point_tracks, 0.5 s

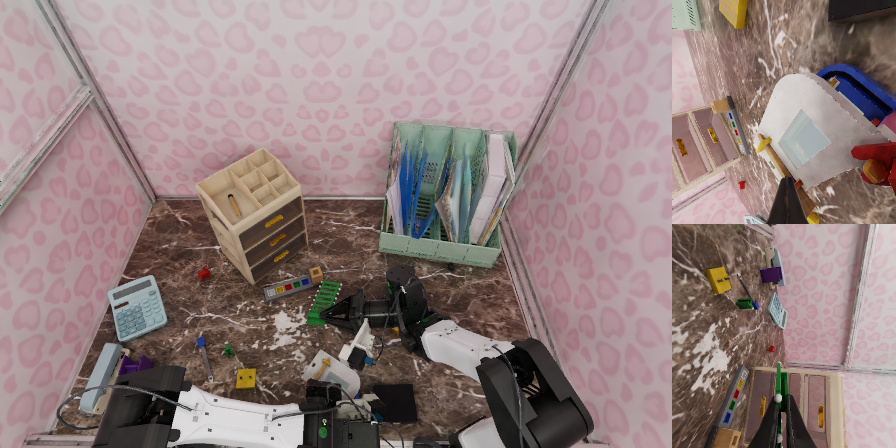R -19 197 793, -97 10 23, -23 -71 -67, 9. L -20 341 777, 4 -10 99, -4 99 10, 0. Camera 912, -1 -63 -77
0: (383.2, 313.6, 0.766)
1: (328.7, 319.9, 0.803)
2: (325.3, 312.6, 0.784)
10: (321.6, 423.8, 0.657)
11: (326.0, 391.8, 0.778)
12: (326.4, 382.7, 0.776)

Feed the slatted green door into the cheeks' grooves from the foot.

0: (374.4, 314.8, 0.742)
1: (321.0, 315.9, 0.792)
2: (318.5, 309.1, 0.783)
10: (322.0, 423.8, 0.657)
11: (326.4, 391.7, 0.778)
12: (326.7, 382.6, 0.776)
